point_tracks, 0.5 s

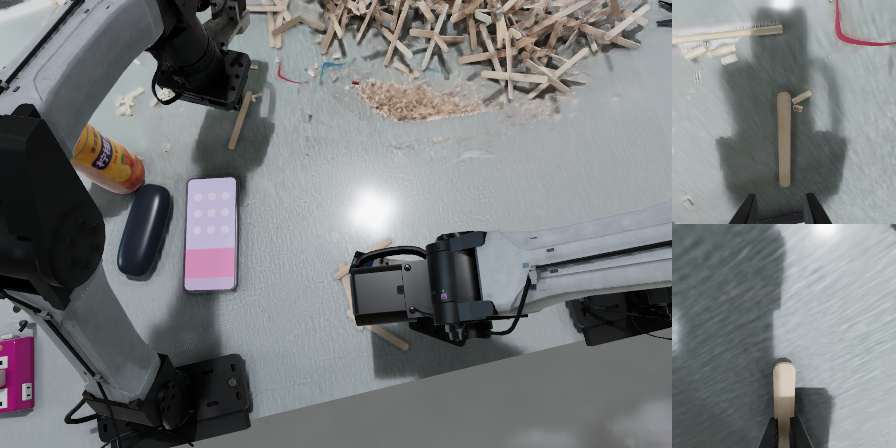R 138 95 672, 13 20 97, 34 -93 14, 8. L -150 -166 713, 11 22 97, 95 26 -17, 29. Camera 707, -11 -20 -97
0: (451.3, 291.5, 0.555)
1: (440.0, 308.9, 0.670)
2: (447.0, 287.8, 0.674)
10: (192.4, 55.0, 0.597)
11: (242.2, 105.7, 0.709)
12: (209.5, 97.7, 0.717)

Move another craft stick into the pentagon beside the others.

0: (427.8, 261.1, 0.515)
1: (418.0, 282.5, 0.630)
2: (427.1, 265.6, 0.633)
10: (192.6, 55.1, 0.597)
11: (242.3, 105.8, 0.709)
12: (209.4, 97.7, 0.717)
